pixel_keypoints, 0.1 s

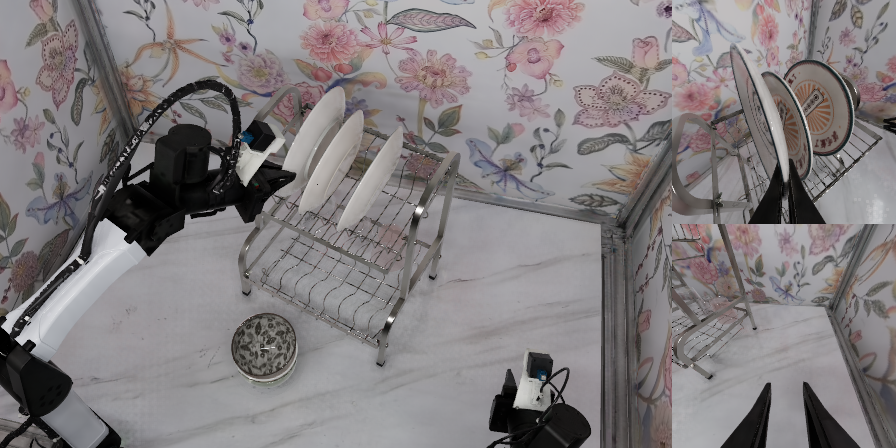R 295 247 1083, 13 -51 85, 99 11 -8, 32. L -76 -74 1043, 81 -20 55, 49 74 -46, 5. Camera 1204, 0 -59 -80

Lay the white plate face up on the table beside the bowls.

R692818500665727500700734500 L376421458455401456448386453
